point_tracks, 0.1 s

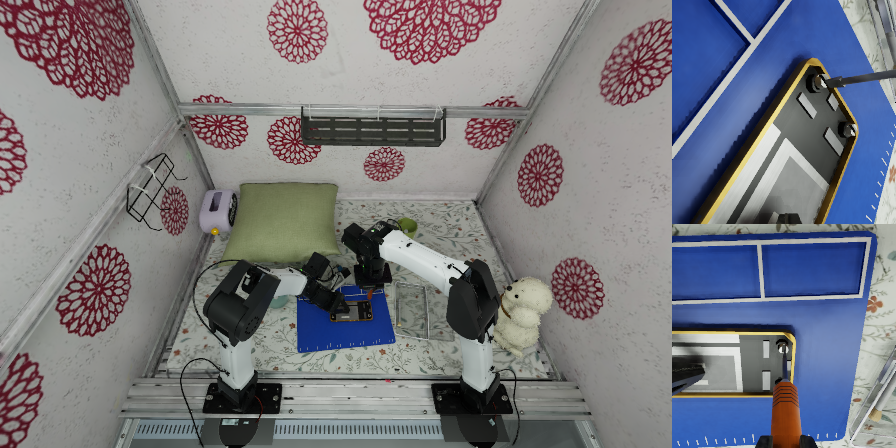R 105 199 838, 2 69 72, 100 -6 3, 13. L 33 279 886, 73 56 40, 50 -3 -86, 0. Camera 868, 2 -66 -75
0: (373.5, 266.3, 0.752)
1: (365.1, 289.5, 0.838)
2: (375.9, 288.7, 0.839)
10: (318.3, 293.4, 0.837)
11: (348.0, 311.2, 0.877)
12: (344.7, 309.7, 0.894)

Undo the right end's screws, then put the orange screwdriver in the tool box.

0: (372.8, 266.5, 0.755)
1: (366.9, 289.5, 0.841)
2: (373.4, 289.0, 0.842)
10: (318.4, 293.4, 0.838)
11: (347.5, 311.1, 0.880)
12: (344.1, 309.6, 0.897)
